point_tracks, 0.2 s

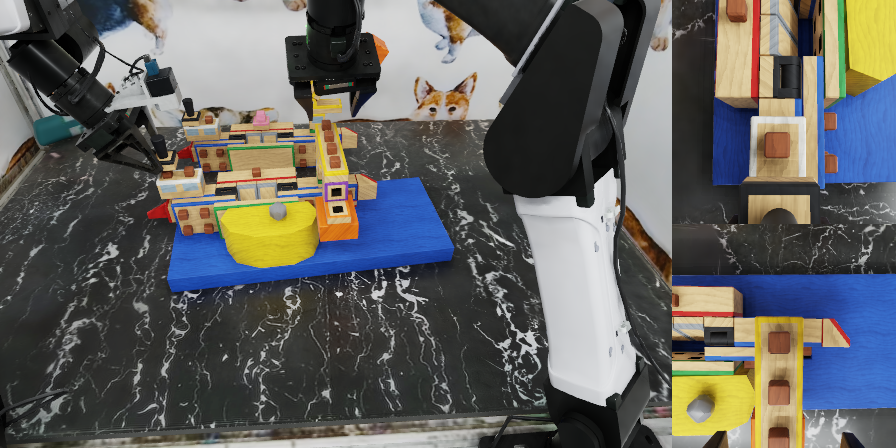R -6 -149 558, -5 47 88, 99 -9 11, 51. L -261 -95 623, 54 58 60, 12 66 -74, 31. Camera 505, 0 -74 -67
0: (336.4, 28.9, 0.452)
1: (304.0, 110.8, 0.554)
2: (358.2, 107.2, 0.562)
10: (81.6, 95.2, 0.551)
11: (152.5, 168.5, 0.604)
12: (159.3, 149.3, 0.642)

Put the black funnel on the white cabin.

0: (336.4, 28.9, 0.452)
1: (303.8, 110.7, 0.554)
2: (358.5, 107.2, 0.562)
10: (82.1, 95.5, 0.553)
11: (154.3, 162.7, 0.619)
12: (156.9, 155.1, 0.634)
